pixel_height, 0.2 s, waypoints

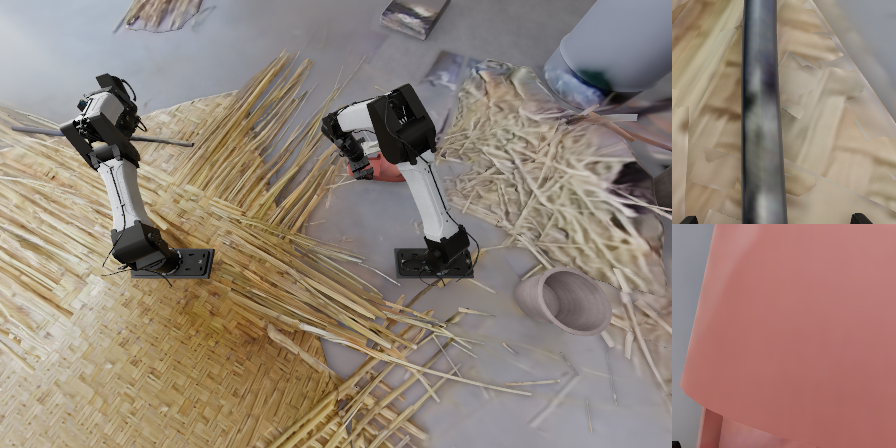R 113 716 498, 49 87 8, 17 -1 -99, 95. L -826 710 644, -70 72 5, 7 1 100, 71. Camera 746, 0 93 36, 100 0 0

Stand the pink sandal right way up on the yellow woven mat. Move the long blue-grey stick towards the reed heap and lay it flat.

R367166030499500500460 L123134035500500500460
